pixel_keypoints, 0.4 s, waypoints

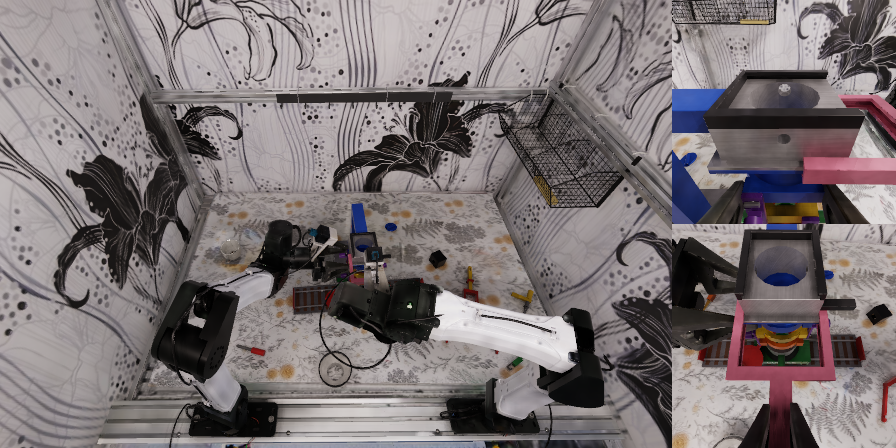R 78 151 711, -5 -9 99, 100 -6 4, 15. L 29 87 813, 99 2 17, 10 77 -64, 54. Camera 897, -1 -64 -77

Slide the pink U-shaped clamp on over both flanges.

R544627507530599506538598505 L464551500512559516511542485
